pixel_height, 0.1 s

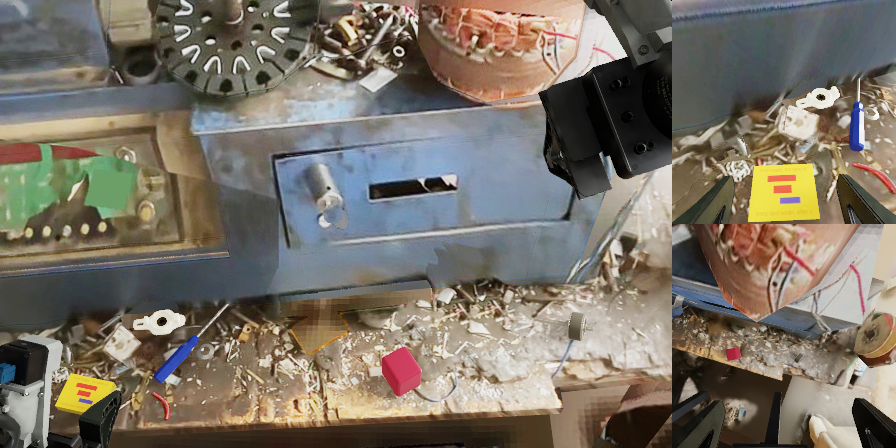R 169 396 350, -14 88 46, 94 -2 33, 92. L -288 685 300, 23 44 87, 96 1 -27, 73. Camera 712, -5 81 58, 100 6 0

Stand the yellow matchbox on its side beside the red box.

R619137316 L080401014496497499499
